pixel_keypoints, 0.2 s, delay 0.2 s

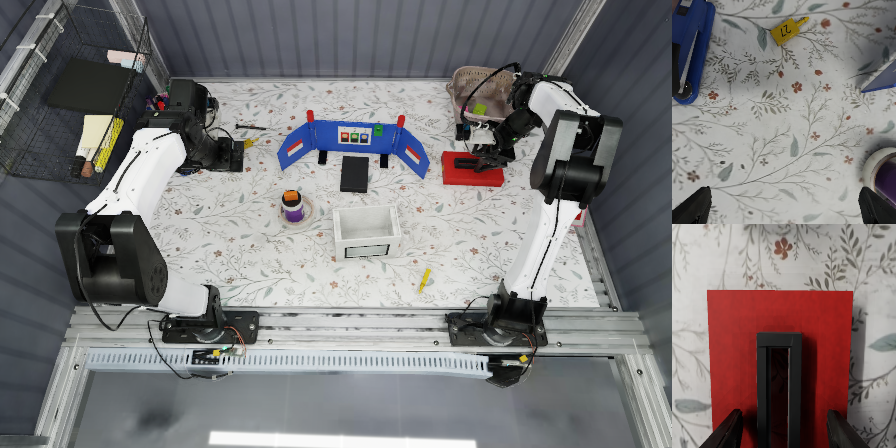R 361 -162 984, -33 42 85, 7 -89 46, 50. L -260 -138 859, 2 6 100, 100 3 -3, 90. Camera 840, -1 -47 -88

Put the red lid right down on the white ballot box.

R672365504640425503637392504 L364388500411409500359407500
